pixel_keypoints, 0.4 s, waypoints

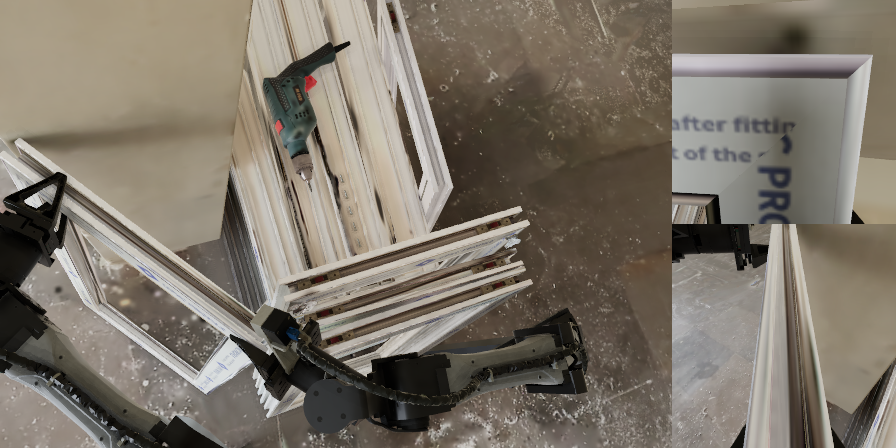R -122 143 721, -84 -42 34, 54 -71 45, 35. L -371 -45 712, 32 -81 50, 31 -40 -86, 51. Camera 1611, 24 -26 -94

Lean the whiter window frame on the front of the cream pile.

R494734460412671468421653447 L167567457225443484228458435
